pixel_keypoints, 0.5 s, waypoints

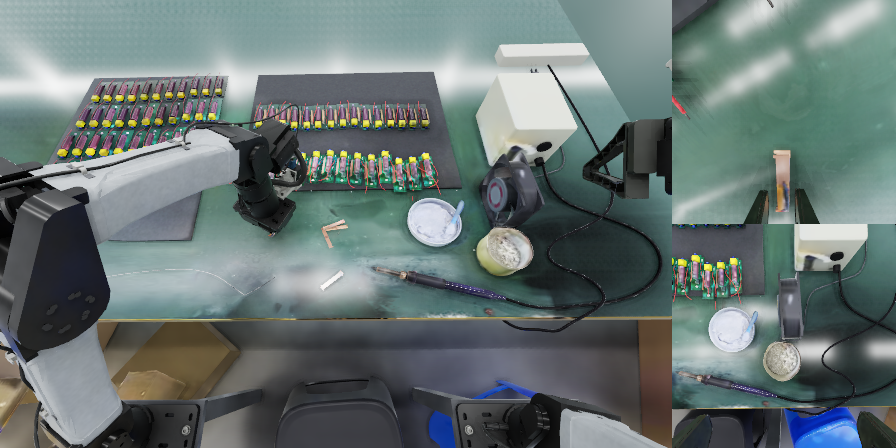R 329 -59 321, 2 -2 100, 100 -1 -2, 92. L -131 5 622, 2 45 89, 88 41 -23, 18. Camera 573, -2 -44 -90

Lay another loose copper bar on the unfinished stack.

R910379499747421499849420499 L440437420458496434447482436
